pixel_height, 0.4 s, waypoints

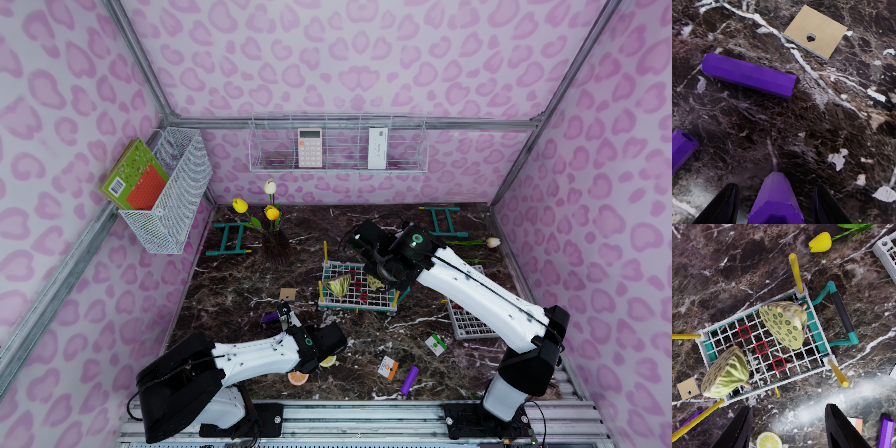R 116 631 367, 6 89 46, 88 17 -44, 46. L -130 842 281, -31 77 56, 87 -1 49, 46. Camera 886, -1 77 63, 100 1 0

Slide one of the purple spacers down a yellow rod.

R392295203476504502499 L295334042500500501454
